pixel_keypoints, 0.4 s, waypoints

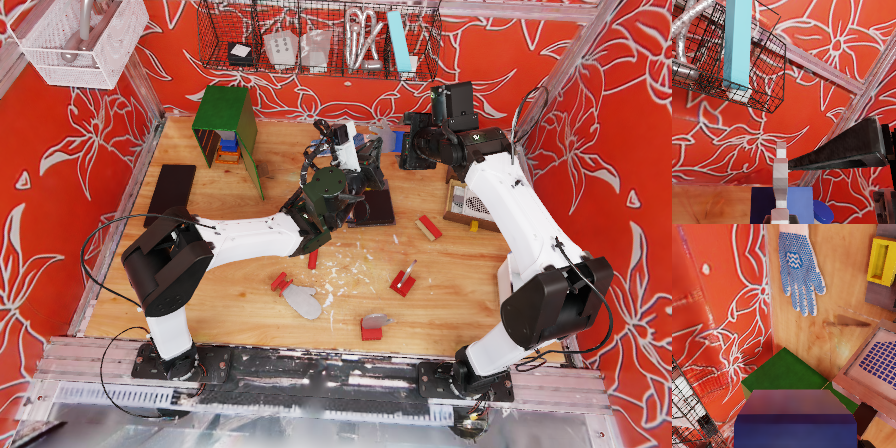R 139 -178 773, -34 -26 90, -5 97 25, 63. L 82 -162 732, 50 -80 33, 75 20 -63, 5. Camera 857, 2 -50 -86

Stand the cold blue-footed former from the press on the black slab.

R599382499568346500564410500 L512449497544381498536379493
